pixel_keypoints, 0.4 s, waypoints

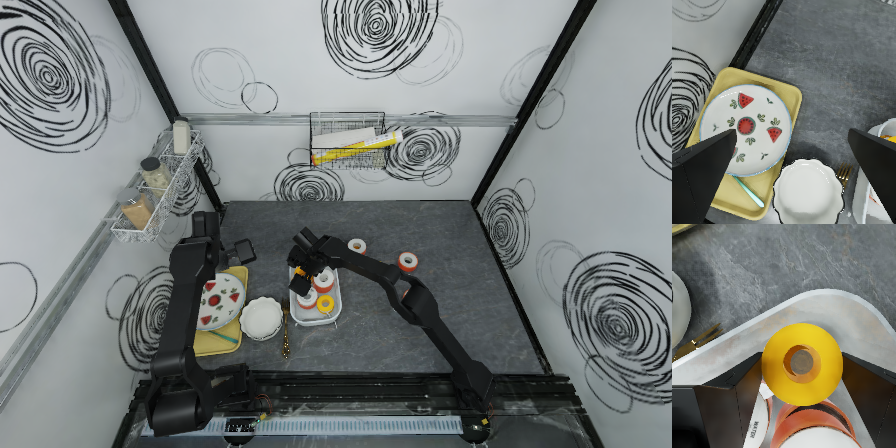R -113 171 946, -44 42 80, 39 -71 59, 54. L -316 109 765, -21 18 96, 91 -32 26, 85. Camera 896, 0 -64 -77

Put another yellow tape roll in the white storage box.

R481559503461590499473559507 L378555500405549499370568501
